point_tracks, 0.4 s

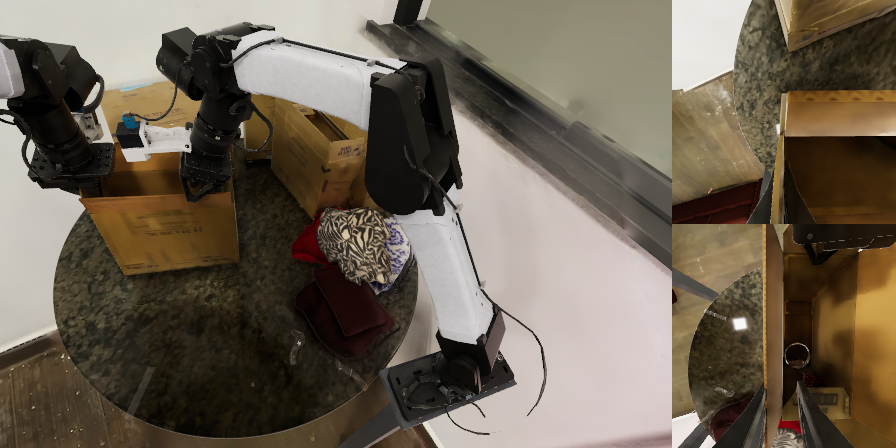R -235 -58 568, -51 63 59, -25 -76 60, 32. L -409 -51 588, -19 53 83, 96 -8 27, 3. Camera 673, 16 -63 -76
0: (214.5, 131.0, 0.497)
1: (192.8, 199.9, 0.552)
2: (192.8, 177.7, 0.583)
10: (63.1, 143.0, 0.489)
11: (103.7, 193.8, 0.591)
12: (88.2, 194.6, 0.585)

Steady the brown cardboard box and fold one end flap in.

0: (215.9, 131.2, 0.499)
1: (194.4, 196.9, 0.559)
2: (194.3, 180.3, 0.582)
10: (63.1, 142.9, 0.489)
11: (102.7, 193.9, 0.591)
12: (89.3, 194.5, 0.586)
